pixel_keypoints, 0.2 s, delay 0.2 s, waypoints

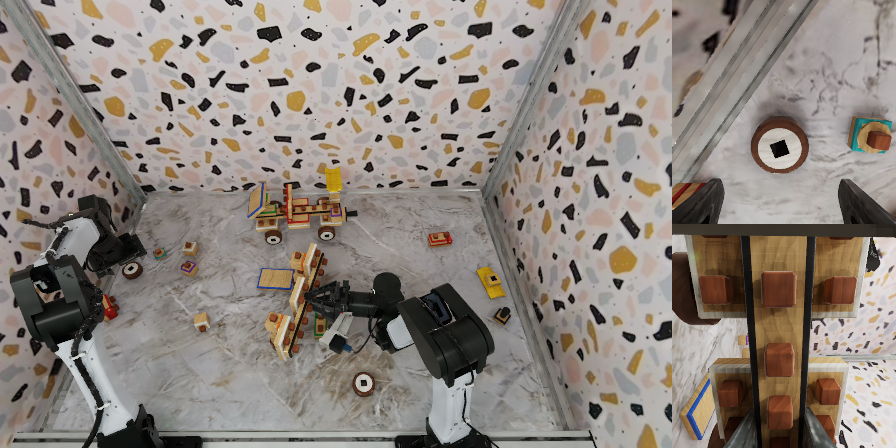R -60 175 851, -99 -6 9, -3 -63 -78, 31. L -579 110 1027, -12 45 88, 79 -49 36, 79. Camera 907, -3 -63 -77

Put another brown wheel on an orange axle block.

R526620500474616486474610514 L280543540316553536278582536
